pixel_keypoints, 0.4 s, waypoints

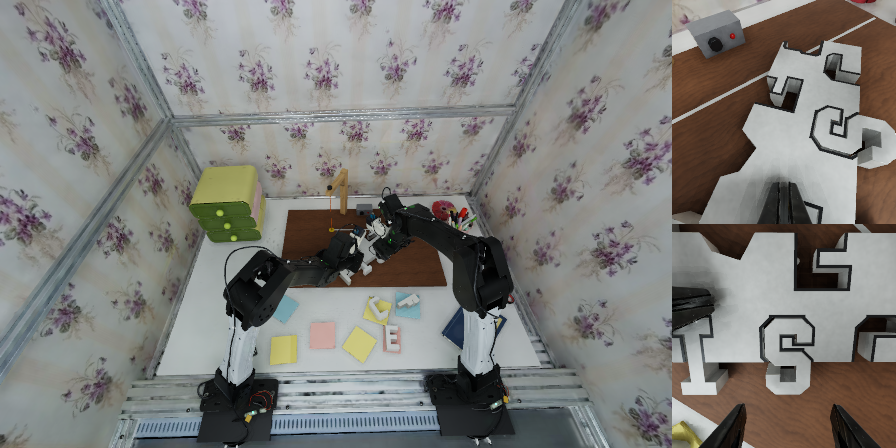R 170 93 943, -12 46 88, 78 -50 37, 57. L 76 99 975, 49 -15 86, 81 44 -39, 6. Camera 866, -2 -64 -77

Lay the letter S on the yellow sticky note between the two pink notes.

R556528546537558538554538542 L505555500523543502519540498
